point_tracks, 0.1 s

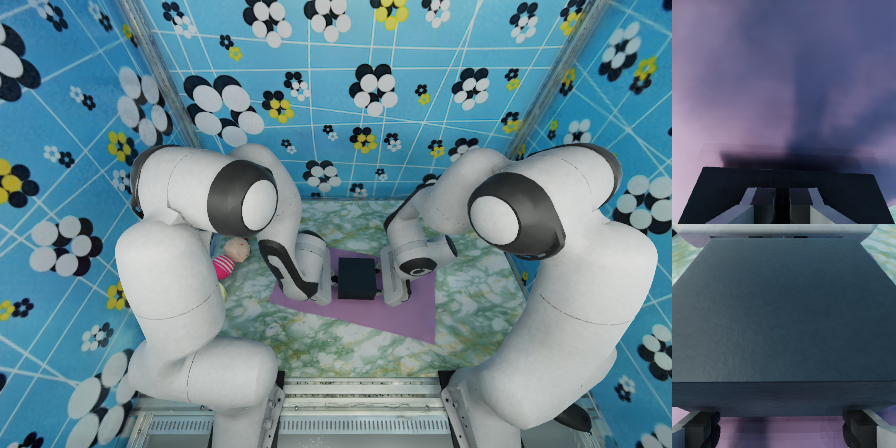R 140 193 933, -64 47 61, 2 -78 63, 69. L -5 190 930, 66 46 59, -4 -76 64, 8. Camera 881, -1 -63 -77
0: (405.3, 267.8, 0.860)
1: (378.3, 293.4, 0.905)
2: (376.4, 269.5, 0.961)
10: (309.1, 267.1, 0.859)
11: (334.5, 276.6, 0.939)
12: (334.7, 284.0, 0.921)

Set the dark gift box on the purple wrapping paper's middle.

0: (398.2, 269.2, 0.869)
1: (371.3, 294.9, 0.910)
2: (369.3, 270.8, 0.967)
10: (316.3, 269.4, 0.871)
11: (341.4, 278.9, 0.949)
12: (341.5, 286.6, 0.931)
